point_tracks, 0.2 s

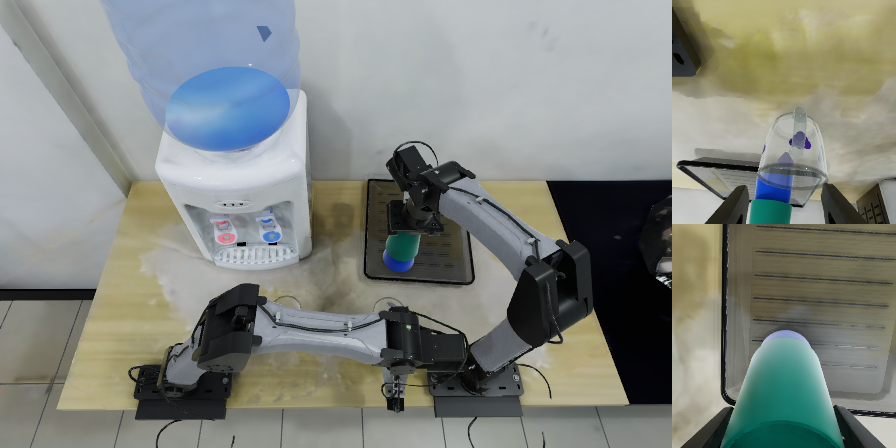R 162 8 901, -1 29 96, 100 1 1, 64. L 118 233 810, 10 15 98, -100 -1 10, 49. Camera 916, 1 -54 -84
0: (419.0, 210.3, 0.786)
1: (389.2, 227.4, 0.900)
2: (426.2, 227.8, 0.901)
10: (397.1, 348.0, 0.692)
11: (376.9, 338.3, 0.813)
12: (411.2, 339.5, 0.806)

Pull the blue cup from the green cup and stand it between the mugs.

0: (421.2, 207.8, 0.779)
1: (400.2, 226.4, 0.893)
2: (419.5, 226.7, 0.893)
10: (381.2, 349.7, 0.661)
11: (362.2, 348.0, 0.785)
12: (416.3, 334.7, 0.766)
